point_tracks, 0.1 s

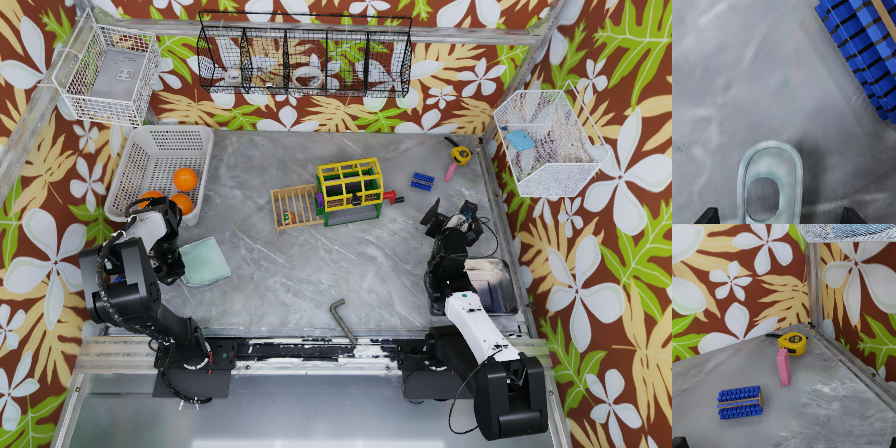R 302 -36 921, 36 -74 57, 91 40 -6, 92. L -466 135 995, -33 61 72, -51 -76 40, 57. Camera 981, 2 -49 -87
0: (446.1, 246.5, 0.853)
1: (434.6, 201.2, 0.924)
2: (475.6, 218.9, 0.918)
10: (165.9, 248.7, 0.909)
11: (161.6, 261.9, 1.011)
12: (170.8, 284.6, 0.980)

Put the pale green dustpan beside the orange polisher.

10: (166.5, 251.2, 0.911)
11: (162.5, 264.6, 1.013)
12: (170.9, 287.3, 0.981)
